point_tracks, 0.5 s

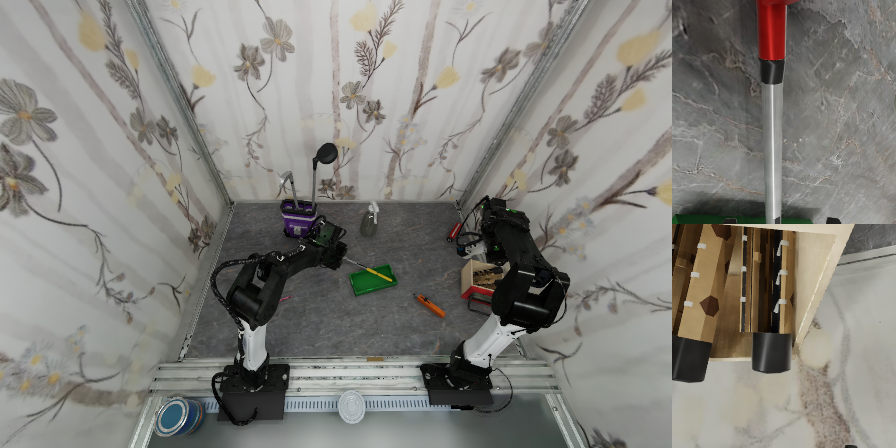R 557 114 850, 52 54 66, 13 -81 57, 47. L 25 126 957, 43 21 88, 40 -92 2, 36. Camera 897, 1 -63 -78
0: (494.6, 239.5, 0.771)
1: (500.5, 265.9, 0.831)
2: (495.9, 248.6, 0.869)
10: (328.4, 253.5, 0.852)
11: (345.3, 250.0, 0.958)
12: (339.6, 263.2, 0.957)

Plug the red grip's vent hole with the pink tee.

0: (495.7, 239.0, 0.757)
1: (501.3, 265.9, 0.818)
2: (496.7, 248.0, 0.856)
10: (327.8, 253.9, 0.849)
11: (344.8, 250.6, 0.955)
12: (339.0, 263.8, 0.954)
